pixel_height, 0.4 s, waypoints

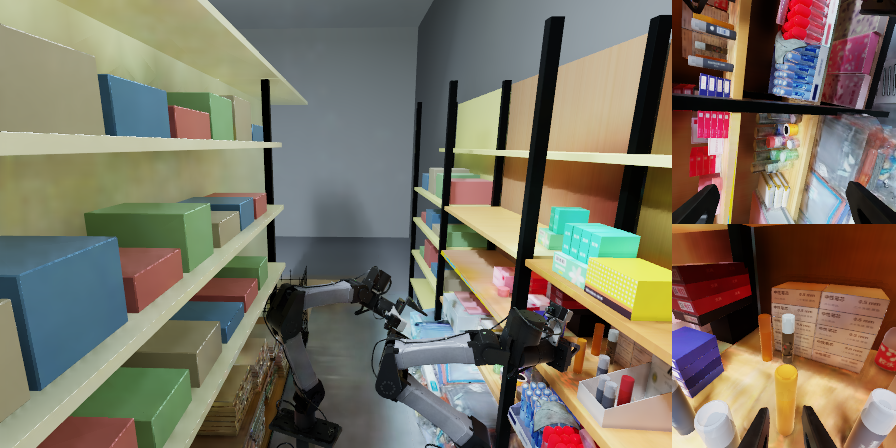R 583 488 819, 92 10 38, 38 -1 -92, 25. L 253 559 1047, 86 43 -28, -48 87 -14, 92. Camera 574, 0 21 98, 100 0 0

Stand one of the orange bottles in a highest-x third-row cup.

R579344081500500501505 L416327015500500500499
